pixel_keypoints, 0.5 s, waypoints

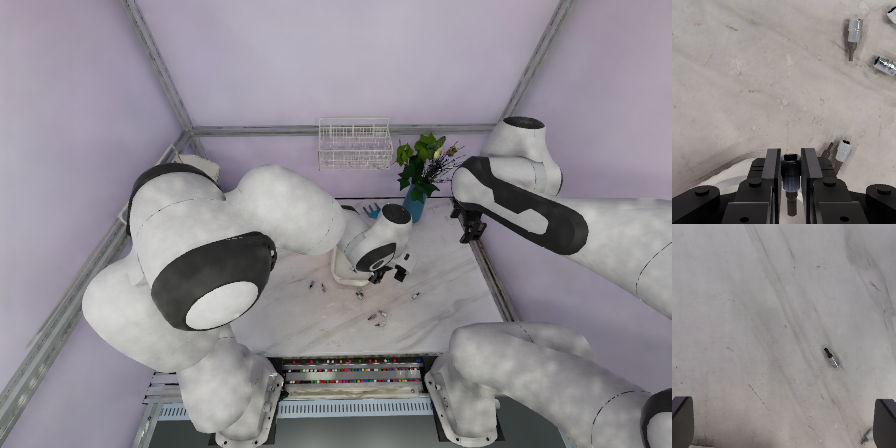R 357 12 732, 1 63 78, 0 78 -63, 85. L 143 177 838, 1 62 79, -57 65 -50, 10. Camera 893, 0 -63 -77

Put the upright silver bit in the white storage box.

L529512620525545607526538602
